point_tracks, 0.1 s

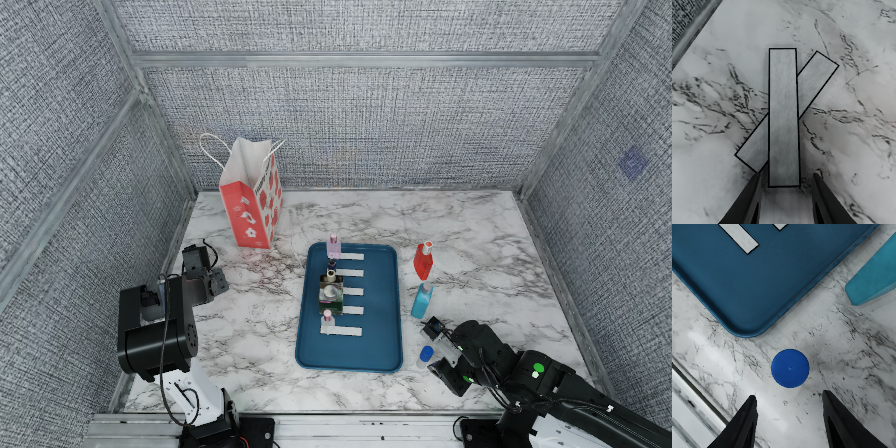R 229 305 783, -36 23 90, 72 -55 43, 47. L -360 172 1000, -26 11 96, 88 -38 28, 37. Camera 896, -1 -63 -78
0: (478.0, 368.4, 0.674)
1: (429.7, 371.7, 0.768)
2: (447.5, 350.2, 0.797)
10: (205.1, 287.2, 0.885)
11: (219.1, 280.2, 1.008)
12: (199.5, 288.7, 0.992)

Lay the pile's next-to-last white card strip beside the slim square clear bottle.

0: (478.0, 368.4, 0.674)
1: (429.6, 371.8, 0.768)
2: (447.6, 350.1, 0.797)
10: (205.1, 287.1, 0.885)
11: (218.2, 280.5, 1.007)
12: (200.3, 288.2, 0.993)
